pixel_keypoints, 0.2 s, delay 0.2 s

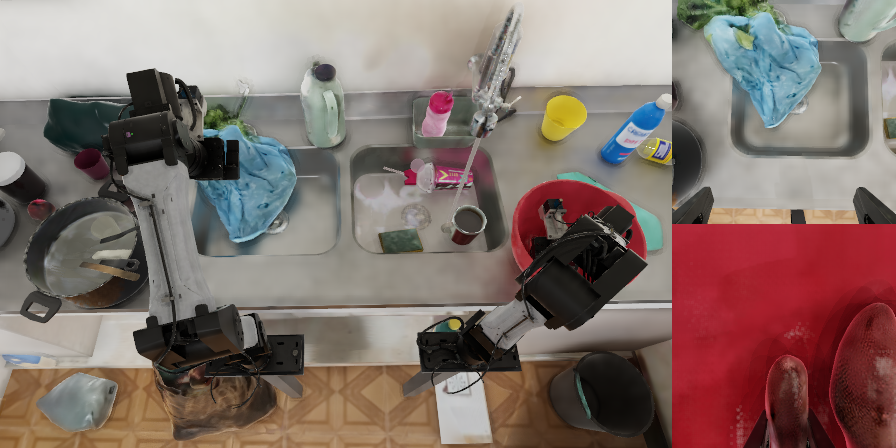R 480 69 940, 1 11 99, 100 0 -1, 23. L -231 -107 716, -1 -4 100, 100 -2 0, 95. Camera 1037, -2 -47 -89

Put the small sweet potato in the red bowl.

R730540500689543500713543500 L333412523372426521341431517
